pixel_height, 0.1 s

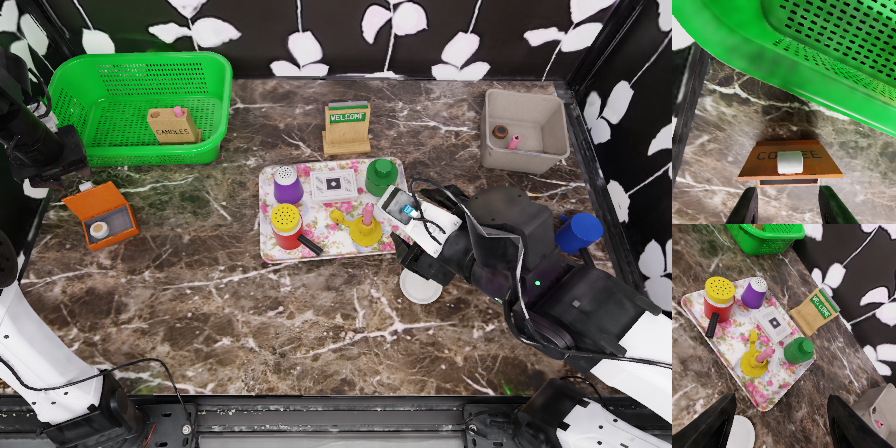R 112 500 265, -44 55 71, 56 -45 70, 65. L -449 603 395, -6 99 11, 89 0 45, 42. Camera 719, 1 89 45, 100 -1 0

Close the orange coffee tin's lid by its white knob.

R413217219500500500501 L079179103501501501501
